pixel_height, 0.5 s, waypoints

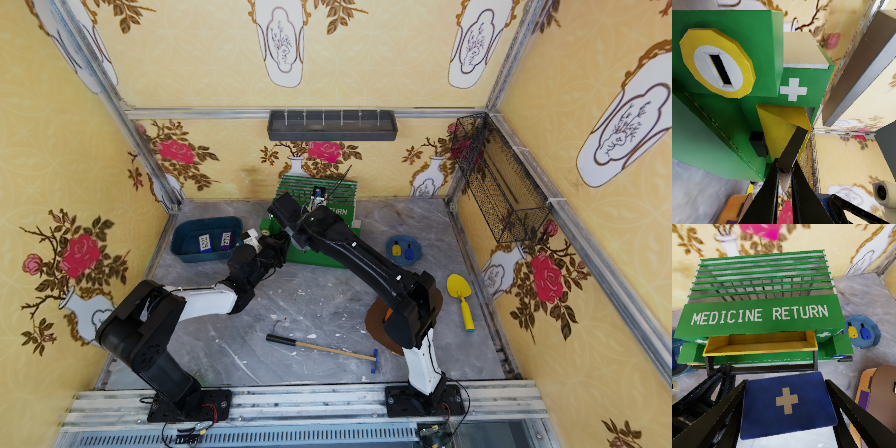R -46 632 509, 10 72 69, 98 2 -17, 76. L -142 698 542, 47 7 88, 1 -100 7, 12. Camera 895, 1 77 64, 100 -1 0

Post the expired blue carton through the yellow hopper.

R320230258500502494497 L287240181498498501498
